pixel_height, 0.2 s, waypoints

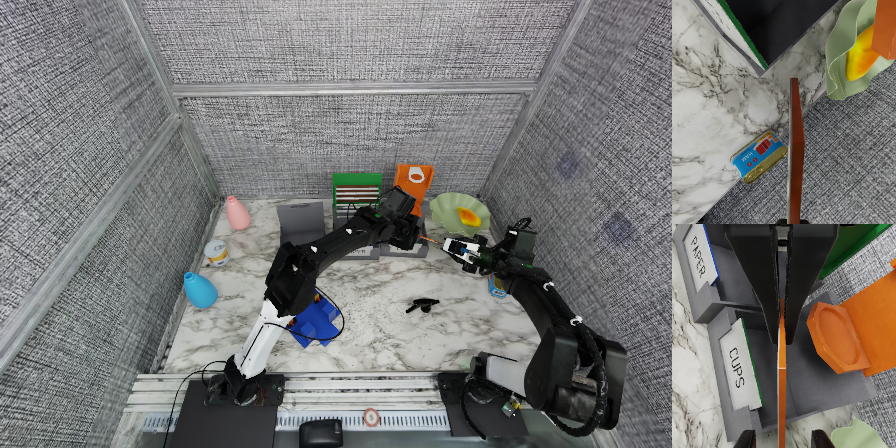R 314 654 488, -64 37 67, 33 -65 68, 25. L 242 668 535, 70 66 29, 33 -65 68, 4. Camera 856, -1 75 66, 100 2 0

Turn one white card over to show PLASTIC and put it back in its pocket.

R443244194499499500499 L418236189500500500496
